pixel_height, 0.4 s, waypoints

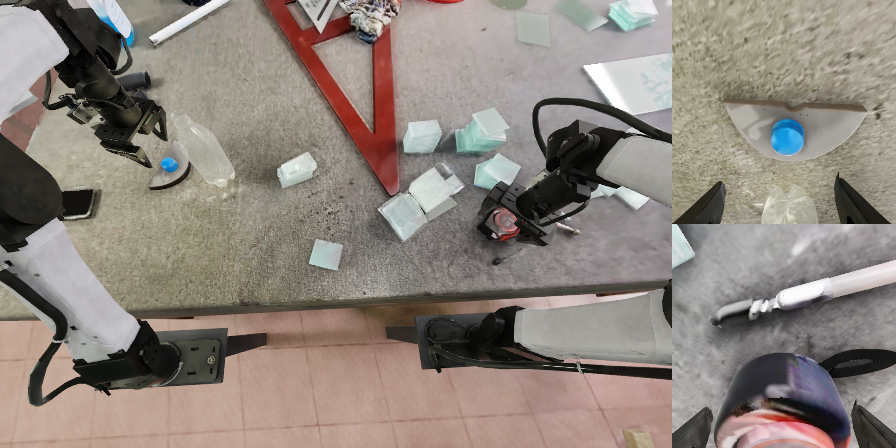R 377 531 209, -1 100 -2, 75 -1 -66, 91. L -375 472 350, -2 100 -5, 19 5 98, 69. Camera 557, 2 93 36, 100 -2 0

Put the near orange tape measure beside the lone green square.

R501224026500500500479 L154149086500500500501
